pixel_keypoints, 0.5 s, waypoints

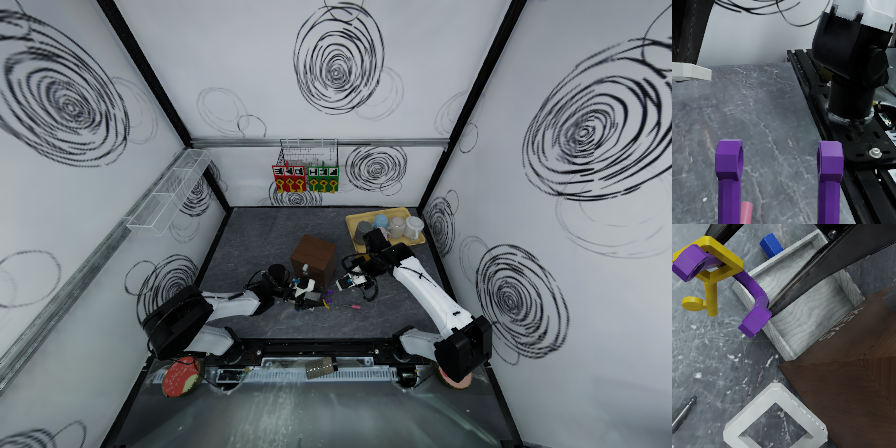R 41 200 725, -64 50 58, -45 -86 24, 27. L -48 264 731, 98 22 1, -16 75 -64, 40. Camera 892, 1 -64 -77

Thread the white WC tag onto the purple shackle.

R539567485515594483510580478 L454599500486620505488600496
